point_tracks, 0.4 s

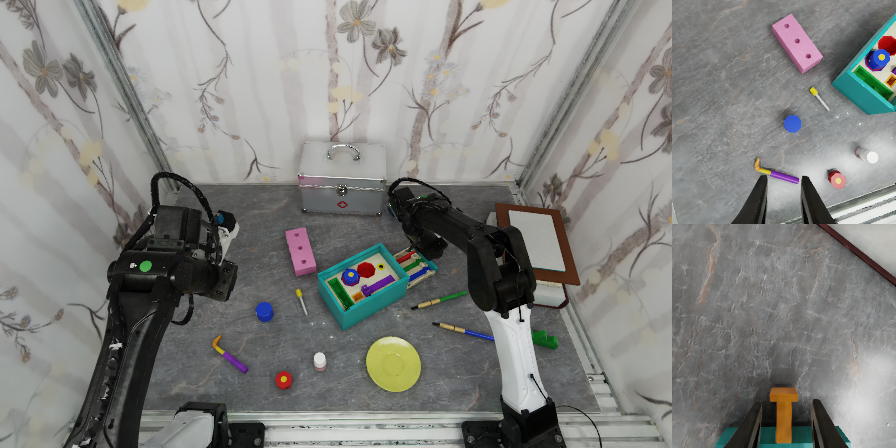R 270 70 1023, 46 36 81, 50 65 -57, 37. L -212 102 712, 17 15 97, 95 25 -20, 25. Camera 881, 0 -63 -78
0: (421.7, 234.8, 0.926)
1: (426.9, 242.4, 1.039)
2: (440.4, 256.6, 1.007)
10: (192.3, 276.0, 0.595)
11: (236.6, 280.3, 0.707)
12: (215.9, 273.8, 0.716)

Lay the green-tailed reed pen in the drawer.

0: (436.7, 213.4, 0.858)
1: (430.2, 230.8, 0.973)
2: (451.4, 238.9, 0.945)
10: (192.3, 275.9, 0.595)
11: (236.6, 280.3, 0.707)
12: (215.9, 273.8, 0.716)
